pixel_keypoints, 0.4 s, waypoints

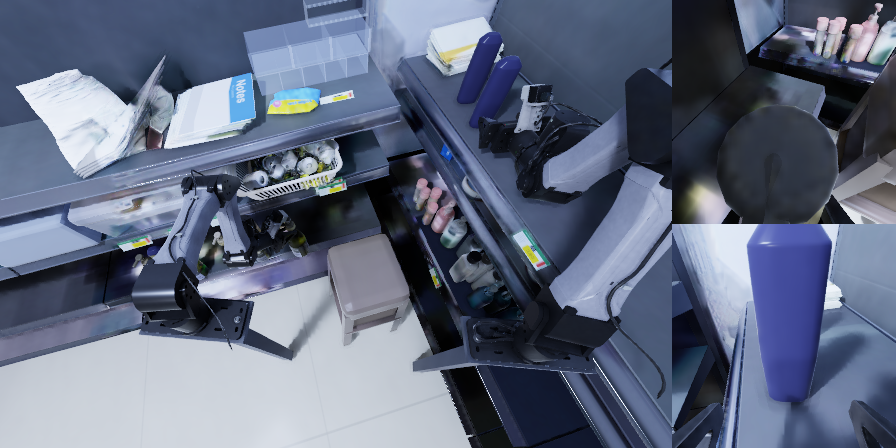R 403 -256 667, -8 -77 63, 100 -10 1, 91. L -164 21 986, 71 -31 64, 65 63 -42, 36. Camera 1078, -5 -50 -87

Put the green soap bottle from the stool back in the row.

R690387500641347500689341500 L424546476458536476455529462
